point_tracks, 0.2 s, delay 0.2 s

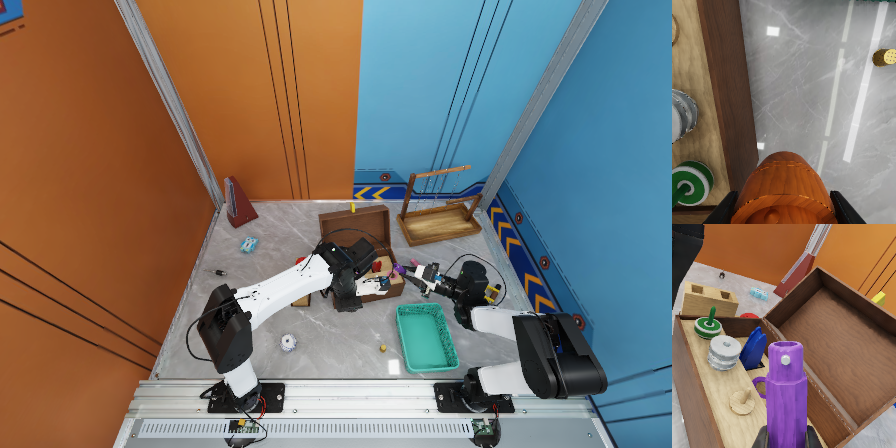R 204 142 826, -88 -28 39, 38 -91 19, 19. L 44 219 786, 20 58 79, 12 79 -61, 51. Camera 879, -1 -65 -76
0: (445.4, 286.2, 0.780)
1: (401.9, 277.5, 0.822)
2: (406.3, 265.2, 0.830)
10: (343.6, 283.5, 0.692)
11: (353.2, 313.0, 0.764)
12: (349.4, 289.1, 0.808)

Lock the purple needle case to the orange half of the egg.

0: (445.4, 286.3, 0.780)
1: (403.0, 274.5, 0.824)
2: (405.2, 268.3, 0.828)
10: (348.1, 266.5, 0.657)
11: (366.2, 286.7, 0.743)
12: (356.1, 281.1, 0.761)
